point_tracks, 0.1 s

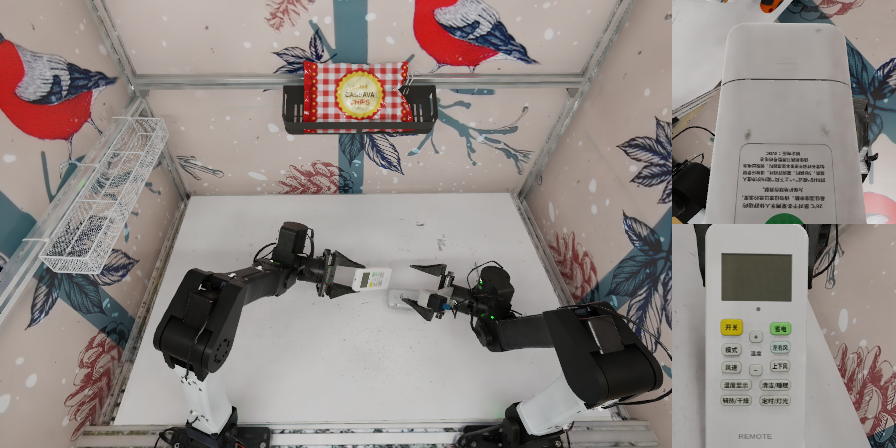R 178 143 854, -90 -24 37, 21 -97 -11, 80. L 51 129 851, 97 19 15, 21 -97 -10, 54. Camera 885, 0 -64 -77
0: (462.5, 299.9, 0.810)
1: (405.8, 303.6, 0.859)
2: (415.7, 263.8, 0.848)
10: (308.1, 269.4, 0.832)
11: (361.1, 263.2, 0.847)
12: (354.3, 293.2, 0.855)

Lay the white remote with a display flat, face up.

0: (461.9, 301.2, 0.808)
1: (404.9, 305.7, 0.855)
2: (414.6, 265.3, 0.843)
10: (307.4, 269.0, 0.833)
11: (360.1, 265.8, 0.846)
12: (354.3, 290.9, 0.852)
